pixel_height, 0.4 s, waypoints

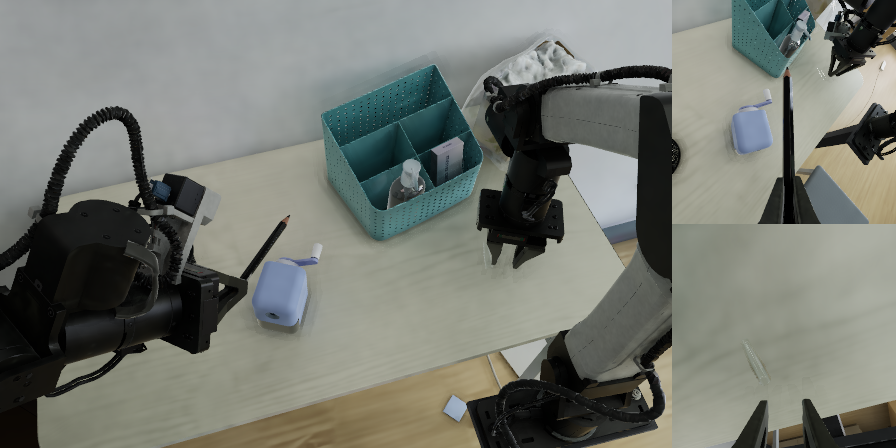R 233 702 390, -1 98 -20, 98 -4 -21, 24. L -99 539 264, 60 63 50, 80 -40 -45, 7. Camera 739, 1 85 53, 100 -1 0

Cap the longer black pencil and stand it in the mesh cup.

R494251026503505503499 L239279212503503497493
